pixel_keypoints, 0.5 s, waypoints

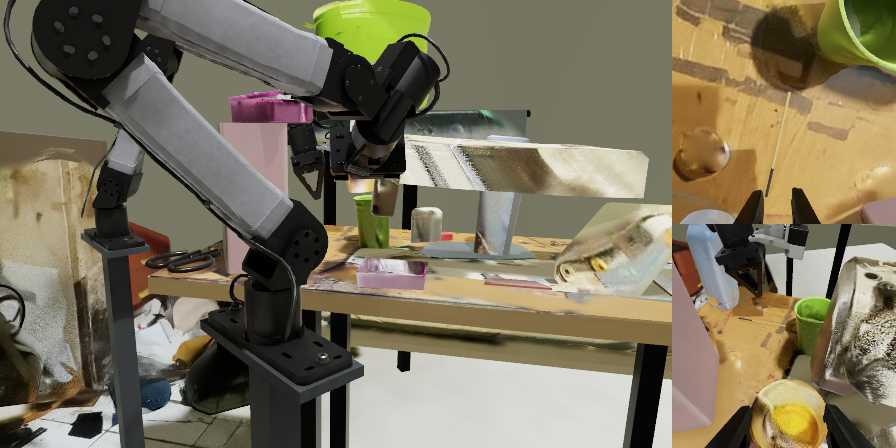R 38 -86 730, -7 16 98, 100 -3 7, 47. L -42 -67 1014, 24 95 20, 6 19 -98, 19. Camera 238, 1 -98 -20

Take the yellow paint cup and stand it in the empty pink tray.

R561457488521482487561480492 L465408513477492511475487516
